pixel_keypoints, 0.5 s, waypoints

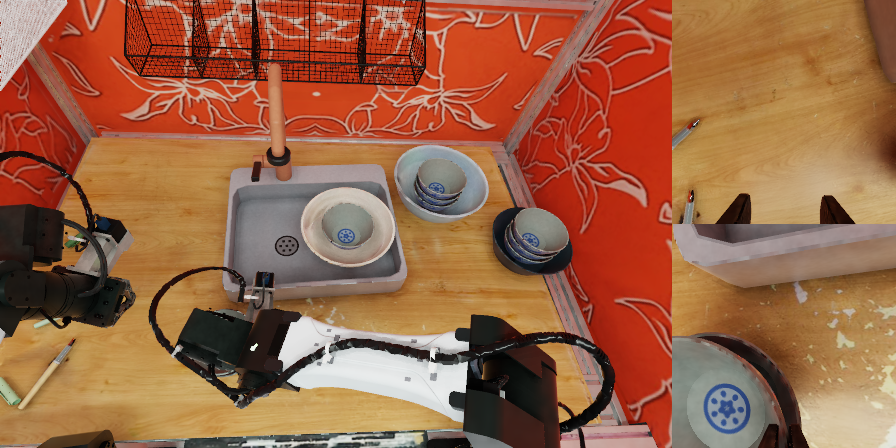R -142 200 627, -25 17 95, 96 13 23, 7. L -352 117 584, 2 21 98, 97 22 -6, 39. Camera 717, 7 -56 -83

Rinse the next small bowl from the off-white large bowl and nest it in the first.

R423690503416670505427671502 L227607500299615500267603500
